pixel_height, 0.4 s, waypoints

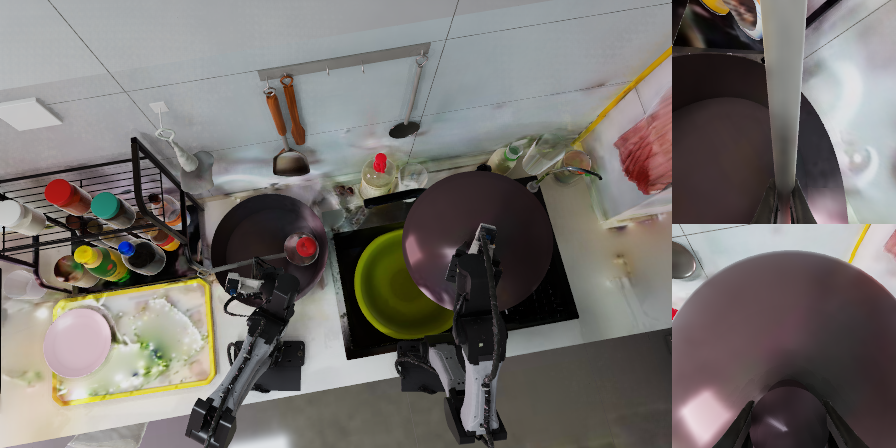R 280 1028 219, 28 61 74, 95 -9 -29, 47. L -244 1298 245, -47 41 78, 35 -73 59, 11. Camera 1423, -2 97 26, 100 2 0

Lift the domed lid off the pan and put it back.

R476250395500500500457 L256264117498499499489
